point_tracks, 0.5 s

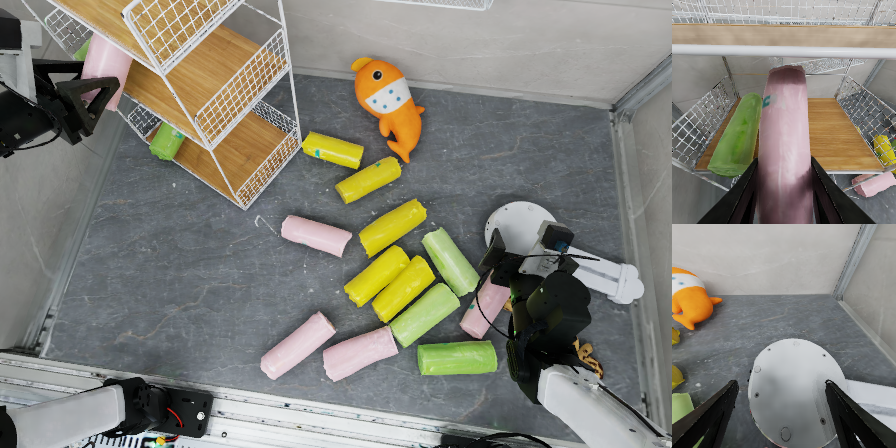R 339 30 663, 22 -72 65, 97 22 -9, 88. L -324 -200 495, 54 -65 53, 82 53 -19, 44. Camera 723, 0 -32 -95
0: (530.2, 296.8, 0.584)
1: (492.1, 234.0, 0.668)
2: (552.3, 247.3, 0.658)
10: (7.8, 121.2, 0.431)
11: (114.7, 88.2, 0.489)
12: (81.9, 66.7, 0.501)

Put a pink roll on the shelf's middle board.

0: (530.2, 296.8, 0.584)
1: (492.2, 233.9, 0.667)
2: (552.3, 247.2, 0.658)
10: (44.2, 124.1, 0.466)
11: (133.1, 79.6, 0.506)
12: (101.6, 59.3, 0.515)
